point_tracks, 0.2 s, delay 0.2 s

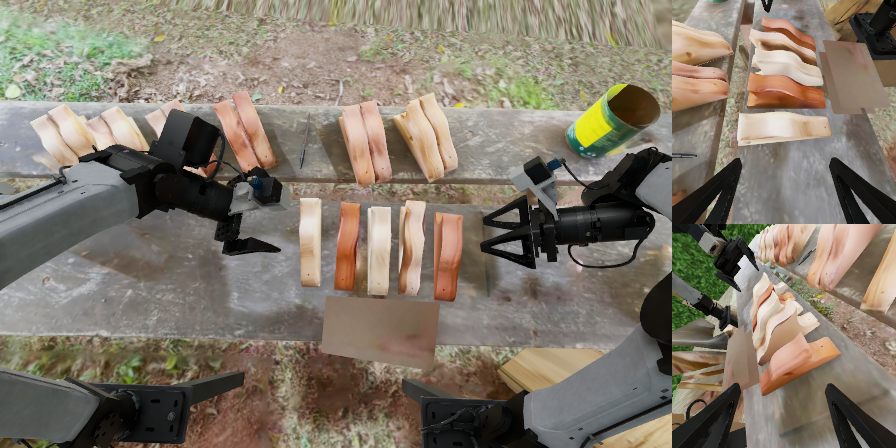R 261 15 565, -86 11 49, 39 -47 79, 88. L -102 -2 574, 74 30 61, -9 93 -35, 91. Camera 630, -1 -35 -94
0: (576.2, 225.1, 0.506)
1: (489.1, 249.6, 0.523)
2: (490.7, 218.3, 0.608)
10: (209.3, 199.2, 0.501)
11: (271.8, 254.2, 0.554)
12: (281.6, 193.8, 0.593)

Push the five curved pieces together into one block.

0: (583.3, 231.5, 0.474)
1: (495.5, 273.9, 0.534)
2: (494.2, 209.6, 0.575)
10: (208.9, 199.1, 0.499)
11: (271.8, 254.6, 0.551)
12: (281.9, 193.6, 0.590)
